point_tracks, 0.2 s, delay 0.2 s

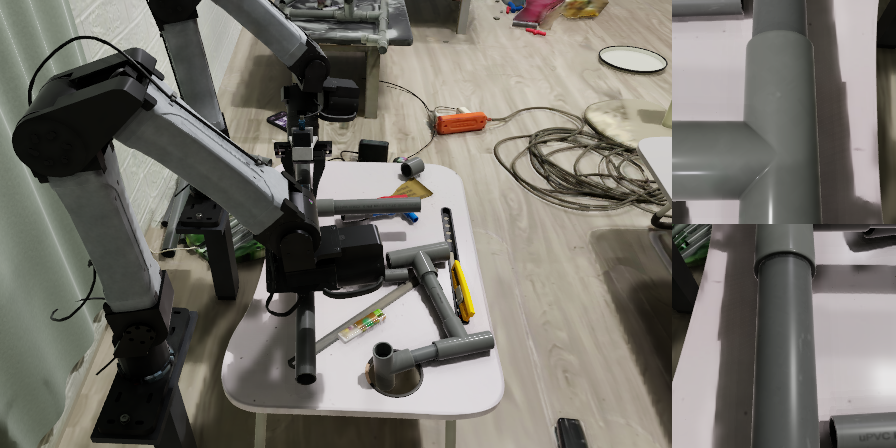R -47 65 847, -3 6 100, 100 -3 3, 27. L -56 -53 991, 3 100 -9, -100 3 -2, 32. Camera 653, 0 -77 -64
0: (302.9, 268.3, 0.727)
1: (289.7, 267.1, 0.846)
2: (320.3, 266.0, 0.848)
10: (302.7, 128.2, 1.001)
11: (290.0, 194.6, 0.990)
12: (319.0, 193.8, 0.992)

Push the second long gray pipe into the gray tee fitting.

0: (303.0, 257.3, 0.735)
1: (297.8, 261.3, 0.853)
2: (310.8, 261.0, 0.854)
10: (302.1, 128.9, 1.001)
11: (296.8, 195.0, 0.990)
12: (308.1, 194.9, 0.991)
